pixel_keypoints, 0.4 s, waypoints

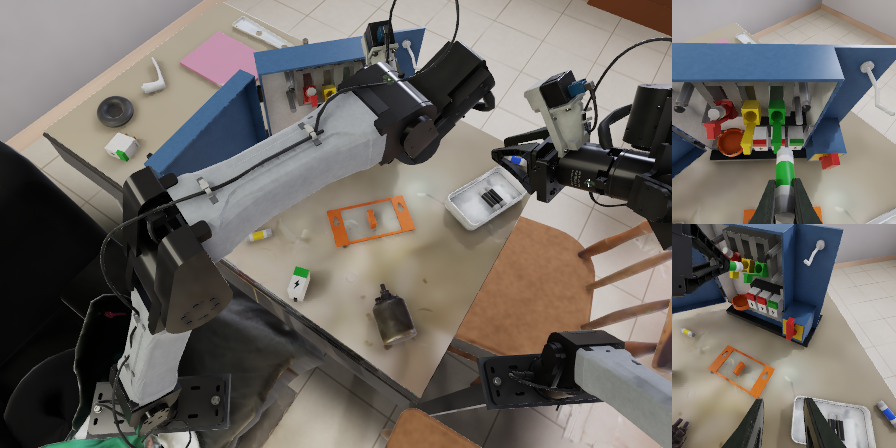R 243 -106 573, -60 -33 73, 74 -58 34, 30. L 53 -176 601, -18 -45 88, 97 -21 9, 13. Camera 693, 2 -47 -88

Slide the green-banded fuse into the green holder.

R777416471678393493701372485 L555354520536325515523327515
